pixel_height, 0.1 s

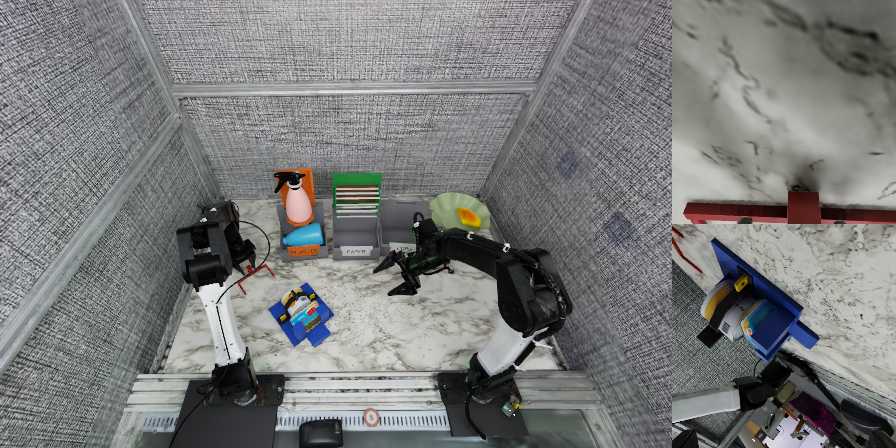R 132 732 414, -82 54 -18, 54 63 -56, 78. L -322 831 525, 17 96 -22, 77 0 63, 36. Camera 856, -1 75 66, 100 2 0

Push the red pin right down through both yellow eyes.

R384282124500500500501 L249269019502500500500
